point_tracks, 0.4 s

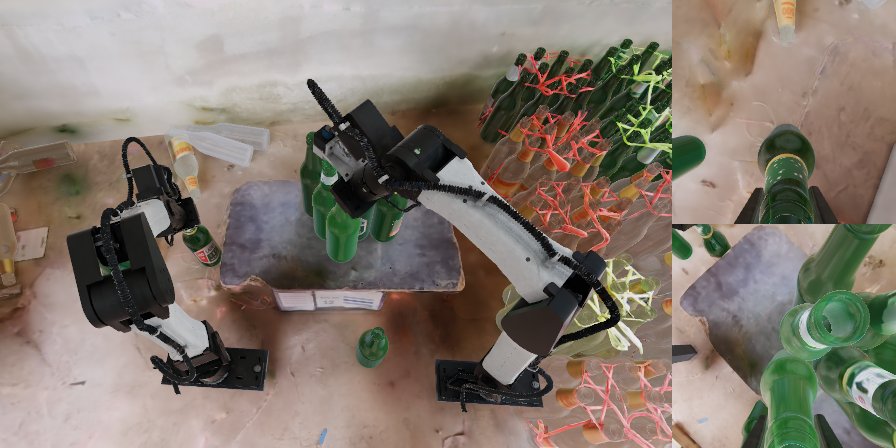R 18 -52 722, -34 12 93, 70 -63 34, 28. L -373 -13 968, -14 2 99, 94 -31 14, 28. Camera 871, 0 -45 -89
0: (374.8, 179.9, 0.611)
1: (336.7, 203.2, 0.714)
2: (355.1, 187.0, 0.731)
10: (168.9, 216.8, 0.850)
11: (192.2, 215.8, 0.972)
12: (172.3, 221.9, 0.965)

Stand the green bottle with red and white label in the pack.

0: (372.2, 181.7, 0.618)
1: (331.2, 209.3, 0.718)
2: (358.5, 185.2, 0.742)
10: (167.6, 215.0, 0.843)
11: (185.3, 216.0, 0.963)
12: (177.0, 218.6, 0.961)
